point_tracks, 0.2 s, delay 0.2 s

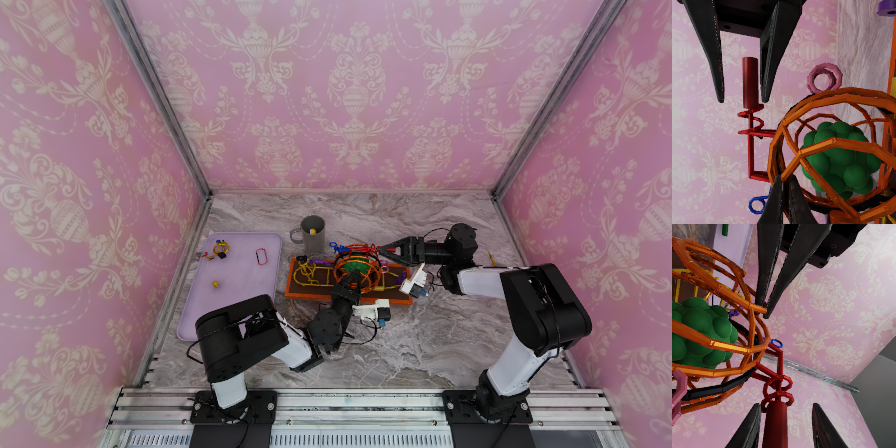R 128 71 790, -100 -4 3, -2 -25 -97, 37. L 51 133 794, 38 -75 53, 1 58 81, 5. Camera 882, 0 -63 -78
0: (432.0, 253.3, 0.786)
1: (383.8, 252.9, 0.817)
2: (386.9, 249.4, 0.762)
10: (338.3, 317.4, 0.729)
11: (355.5, 277.2, 0.804)
12: (355.9, 273.0, 0.784)

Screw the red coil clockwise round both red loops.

0: (430.3, 252.0, 0.794)
1: (382.7, 251.2, 0.826)
2: (385.5, 247.8, 0.770)
10: (338.3, 317.5, 0.730)
11: (355.5, 276.9, 0.802)
12: (355.9, 273.4, 0.786)
